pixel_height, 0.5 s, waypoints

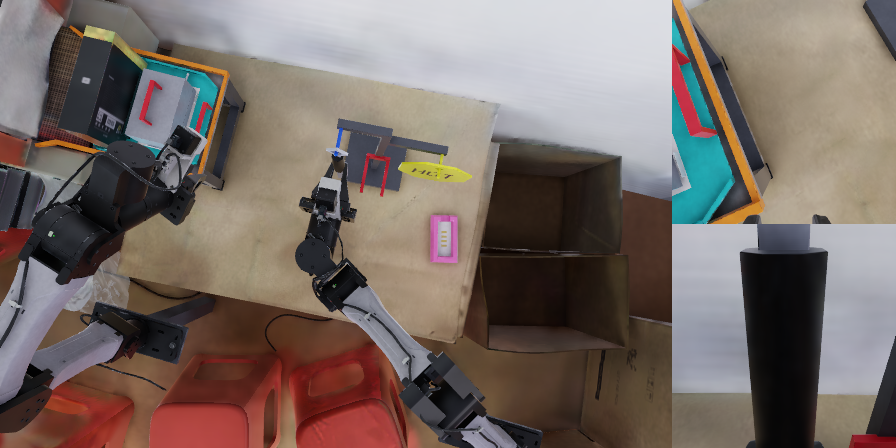R 2 829 153, 24 4 97, 97 -5 -23, 20. L -241 750 129, 34 82 45, 79 0 -61, 23. Camera 1010, 0 100 6, 100 0 0

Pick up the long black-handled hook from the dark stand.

R335181194498498500481 L194175260500500500501
